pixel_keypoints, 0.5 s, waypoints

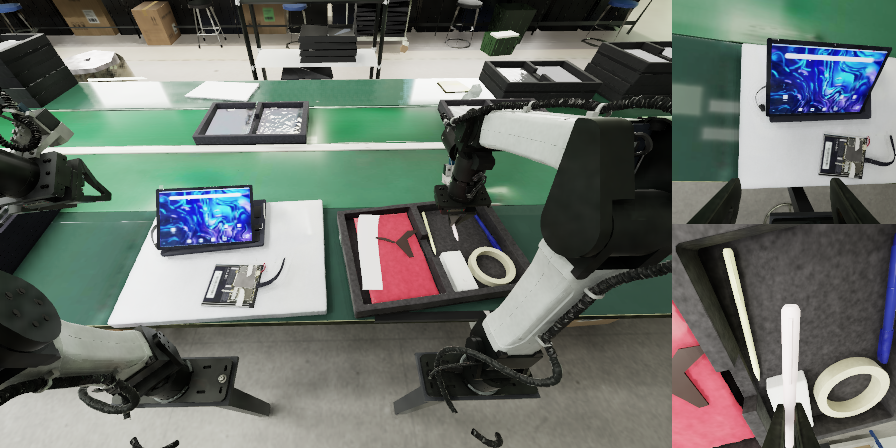R 277 -7 627, 13 64 75, 99 -4 -14, 7. L -422 -44 448, 10 21 97, 98 -17 -6, 60. Camera 588, 0 -62 -78

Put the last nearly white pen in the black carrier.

R657428564642482558650479561 L157419503276455502230469502
